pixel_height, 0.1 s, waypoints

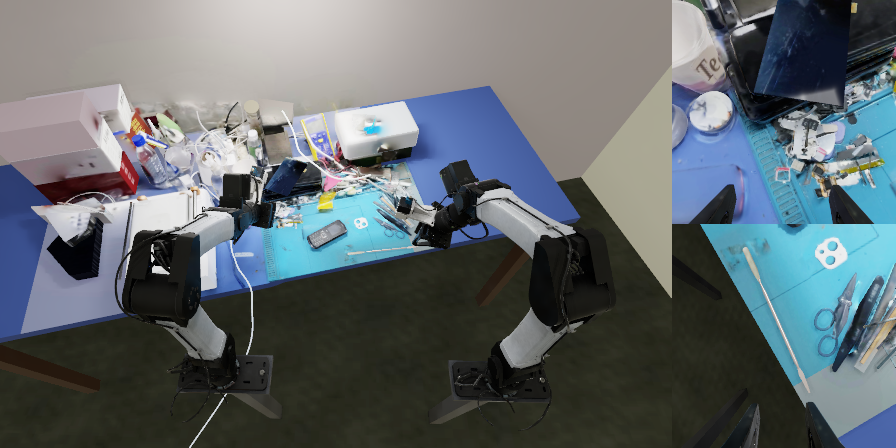R 186 811 484, -46 88 12, 30 2 95, 32. L -222 833 593, 13 74 66, 97 4 -24, 62. Camera 910, -2 84 54, 100 2 0

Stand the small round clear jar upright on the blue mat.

R402238079503476505495 L252202070510479497494
